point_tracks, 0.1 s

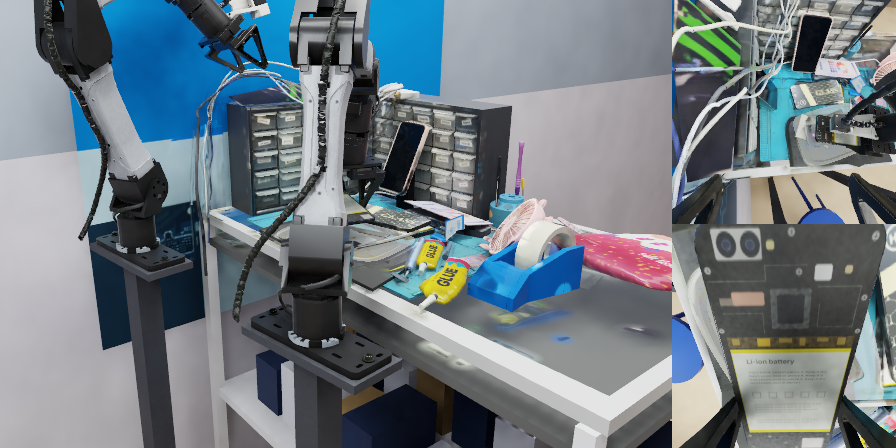R 16 -35 1157, -9 90 43, 88 -13 45, 72. L -163 -303 1222, 60 63 50, 56 11 -82, 93. Camera 405, 0 -95 -31
0: (351.7, 140.8, 1.106)
1: (321.9, 207.3, 1.136)
2: (366.8, 201.6, 1.178)
10: (206.0, 14.8, 1.162)
11: (264.2, 61.7, 1.175)
12: (237.1, 67.4, 1.268)

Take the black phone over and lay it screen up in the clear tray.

0: (360.3, 128.1, 1.077)
1: (322.9, 185.2, 1.136)
2: (364.1, 183.3, 1.169)
10: (203.9, 17.3, 1.153)
11: (267.1, 55.0, 1.151)
12: (247.8, 63.9, 1.253)
